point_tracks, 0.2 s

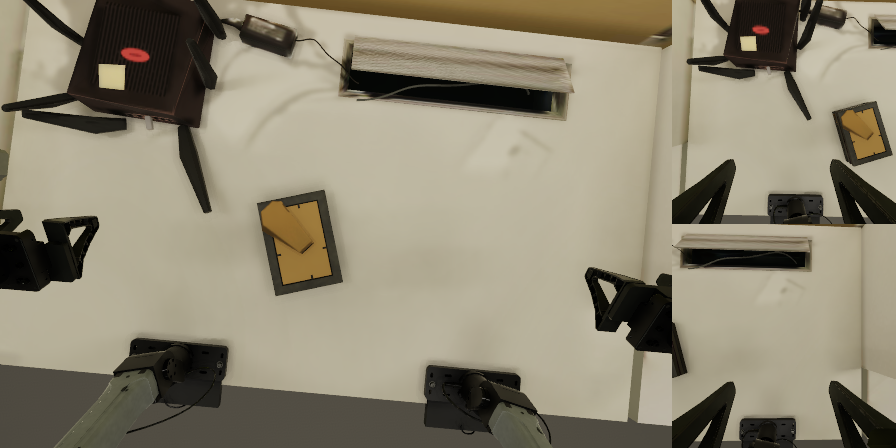R 369 70 409, 4 -44 90, 100 9 0, 91. L -343 -3 395, 3 -44 90, 100 9 1, 91. Camera 707, 2 -2 -100
0: (732.0, 357.6, 0.302)
1: (587.2, 275.9, 0.409)
2: (675.6, 284.1, 0.409)
10: (-58.7, 280.8, 0.288)
11: (97.9, 225.8, 0.396)
12: (5.1, 217.8, 0.395)

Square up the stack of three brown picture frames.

done
